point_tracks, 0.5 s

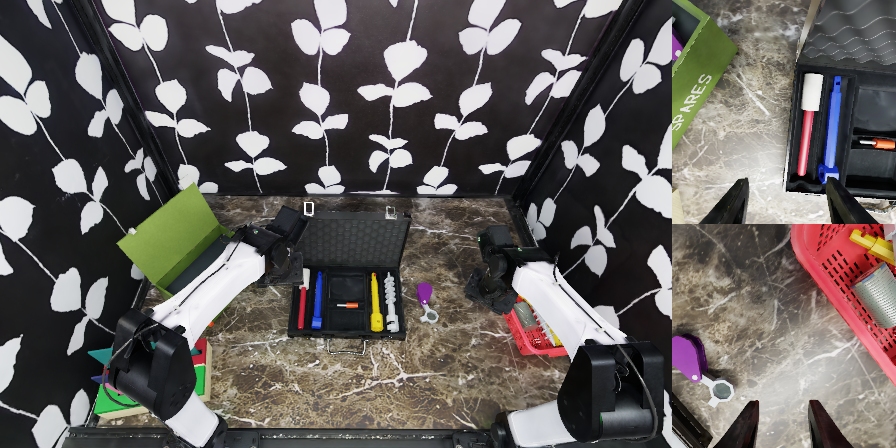R 351 184 858, 12 46 88, 83 44 -34, 33. L -125 125 851, -2 35 94, 100 -7 4, 55. Camera 893, 1 -64 -77
0: (496.9, 285.1, 0.753)
1: (472.3, 295.3, 0.868)
2: (494.0, 306.7, 0.849)
10: (276.3, 264.4, 0.738)
11: (299.3, 275.6, 0.852)
12: (267.3, 278.0, 0.849)

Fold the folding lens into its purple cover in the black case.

0: (469.7, 287.5, 0.769)
1: (453.9, 296.7, 0.884)
2: (472.3, 311.3, 0.859)
10: (243.3, 261.3, 0.745)
11: (272.7, 279.6, 0.852)
12: (236.3, 283.0, 0.847)
